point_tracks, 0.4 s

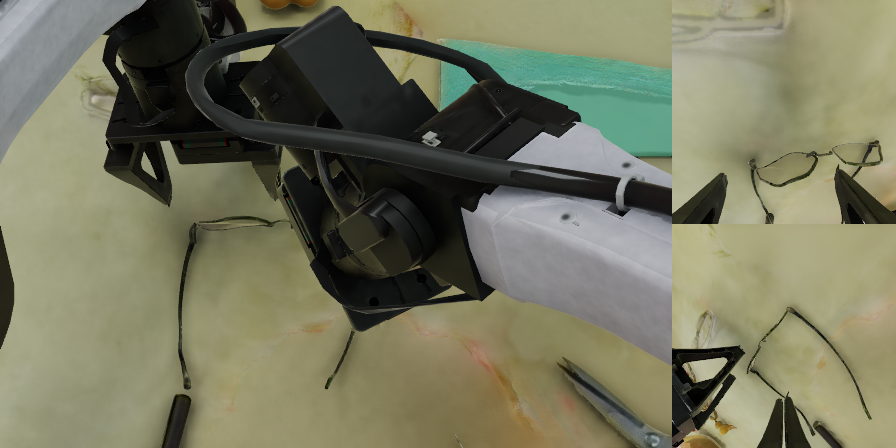R 1 13 691, -19 12 97, 44 90 -2, 0. L -86 -28 775, 18 61 77, 98 -5 -19, 76. Camera 700, 0 -51 -86
0: (379.8, 222.1, 0.574)
1: (330.5, 230.4, 0.691)
2: (344.0, 258.2, 0.691)
10: (169.3, 65.2, 0.683)
11: (282.7, 181.4, 0.766)
12: (155.4, 188.7, 0.784)

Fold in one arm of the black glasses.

0: (379.7, 222.0, 0.574)
1: (330.4, 230.4, 0.691)
2: (343.9, 258.1, 0.690)
10: (176.2, 87.7, 0.692)
11: (286.7, 205.8, 0.772)
12: (160.4, 213.2, 0.790)
